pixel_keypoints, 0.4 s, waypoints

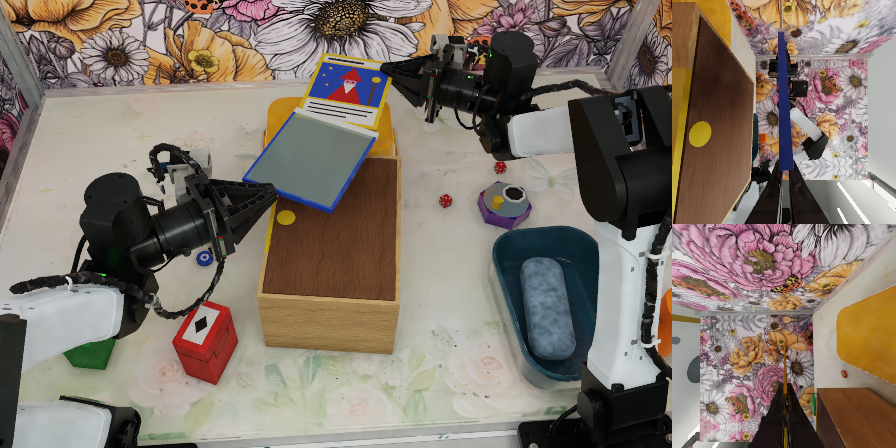R 78 -231 932, -91 -32 26, 0 62 78, 3. L -87 -37 773, 87 -39 31, 1 -61 -79, 7. Camera 813, 0 -61 -79

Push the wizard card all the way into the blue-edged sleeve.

R633326474561272487560286484 L340512500431449503432464495
